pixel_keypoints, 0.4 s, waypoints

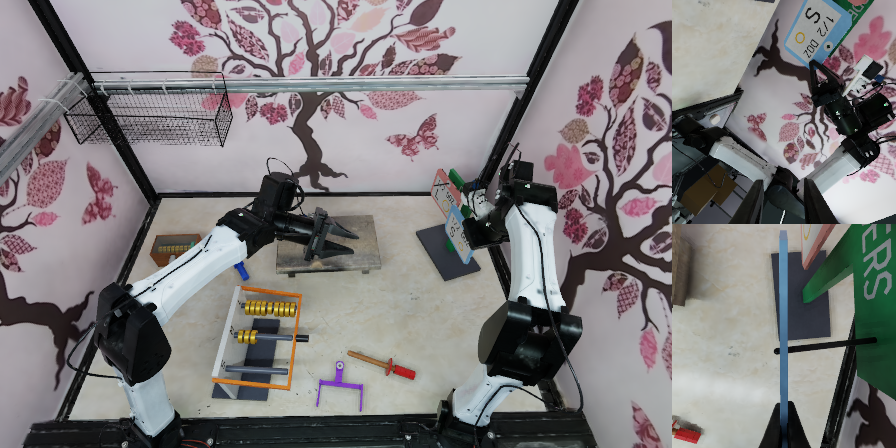R 328 38 820, -4 33 94, 97 -21 12, 4. L 29 42 733, 94 27 20, 31 -92 -24, 29. Camera 889, 0 -64 -77

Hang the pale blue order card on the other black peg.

R669498511641523510647521509 L459507500518511499510546501
